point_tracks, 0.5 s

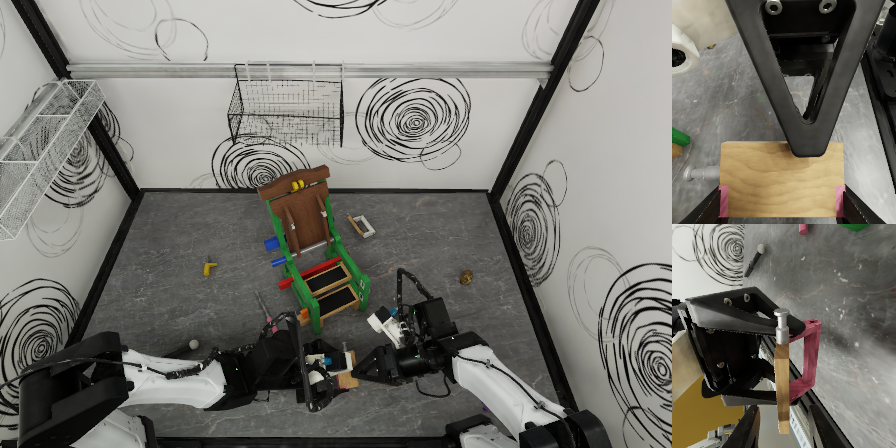R 52 300 775, -89 34 30, 42 41 81, 34. L 8 306 797, 83 18 53, 13 86 -49, 70. Camera 897, 1 -64 -77
0: (418.8, 359.2, 0.739)
1: (356.6, 371.8, 0.753)
2: (366.4, 374.4, 0.796)
10: (287.7, 373.4, 0.734)
11: (342.7, 395.5, 0.775)
12: (336.9, 349.5, 0.819)

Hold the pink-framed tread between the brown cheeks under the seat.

0: (410.5, 357.4, 0.745)
1: (348.8, 368.1, 0.763)
2: (359.6, 370.5, 0.807)
10: (287.5, 373.5, 0.734)
11: (341.2, 385.0, 0.785)
12: (338.0, 359.4, 0.810)
